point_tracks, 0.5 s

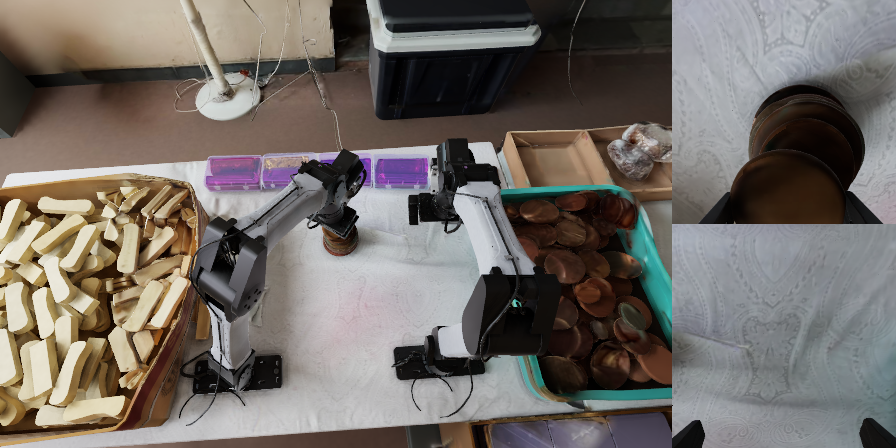R 233 -17 836, 3 24 97, 100 -1 -2, 94. L -4 3 885, 8 34 94, 85 47 -24, 64. Camera 872, -2 -47 -88
0: (448.2, 201.9, 0.719)
1: (409.9, 217.3, 0.837)
2: (458.0, 216.7, 0.835)
10: (329.9, 206.7, 0.772)
11: (348.7, 233.3, 0.875)
12: (320.4, 217.5, 0.895)

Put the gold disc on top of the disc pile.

0: (448.2, 201.8, 0.719)
1: (409.8, 217.2, 0.837)
2: (458.0, 216.6, 0.834)
10: (335.2, 207.4, 0.780)
11: (353.4, 233.3, 0.881)
12: (327.9, 218.3, 0.903)
